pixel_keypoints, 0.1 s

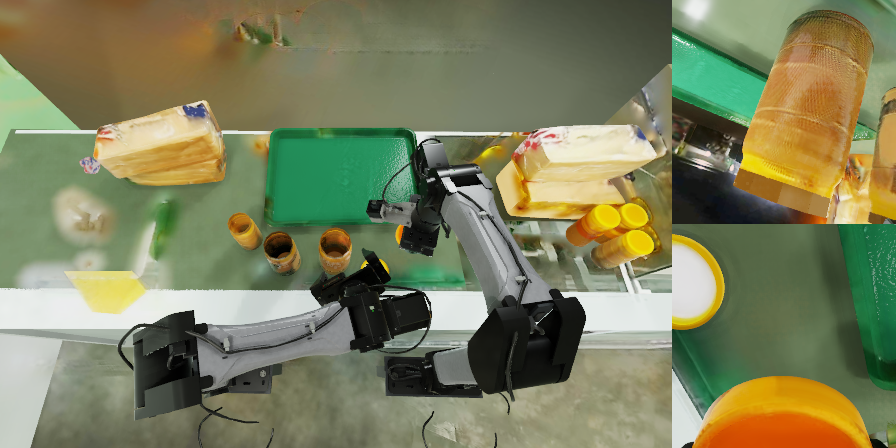R 171 22 745, -3 34 94, 27 -90 34, 74. L 19 86 683, -14 -43 89, -85 51 11, 92. Camera 813, 2 -39 -92

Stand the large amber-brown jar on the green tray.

R577480406561531429556494412 L524633585484578542534556567
